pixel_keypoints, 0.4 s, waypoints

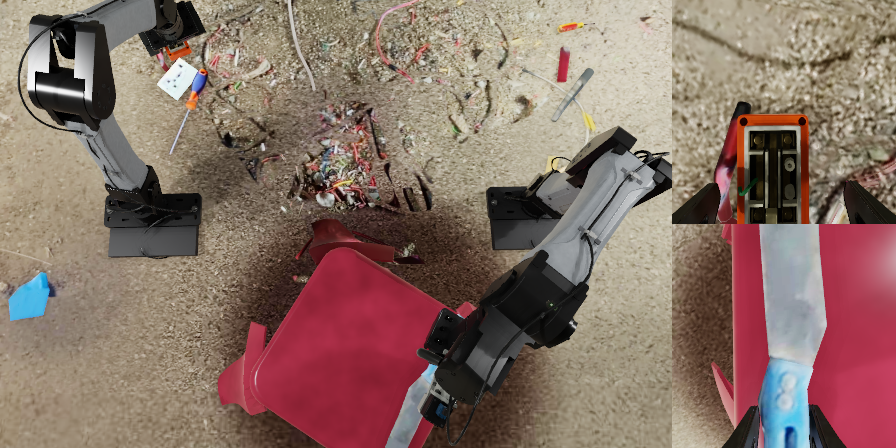R 161 208 735, -20 51 84, -85 -51 11, 32. L -357 -418 1080, -20 -17 97, 89 -45 10, 81. Camera 1019, 0 -21 -98

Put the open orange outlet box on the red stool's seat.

R644664503614709504602699499 L331204514358209512319235513
